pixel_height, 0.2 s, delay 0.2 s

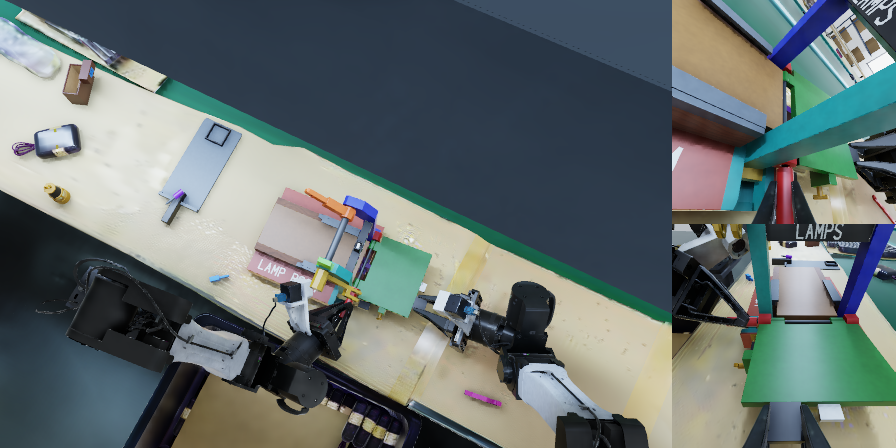R 154 990 131, -86 33 38, 40 -1 92, 22. L 16 1003 128, 66 34 67, 64 -71 -27, 12. Camera 1053, 0 96 27, 100 0 0

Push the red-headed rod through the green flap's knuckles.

R422307048506500512515 L345308049500500500488
